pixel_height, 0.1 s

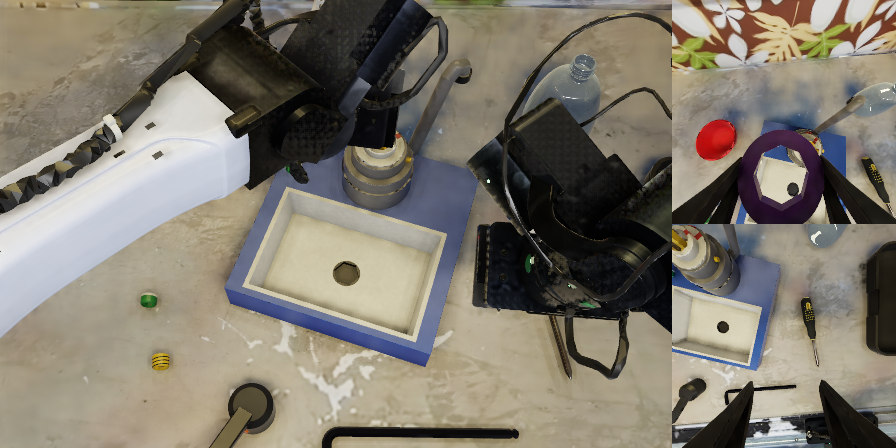R 168 523 232, 3 94 34, 100 0 -9, 65. L 1 483 403, 8 71 70, 99 2 -14, 74. Camera 696, 0 88 48, 100 0 0

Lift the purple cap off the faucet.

R526277173500500500501 L303094212502513498459
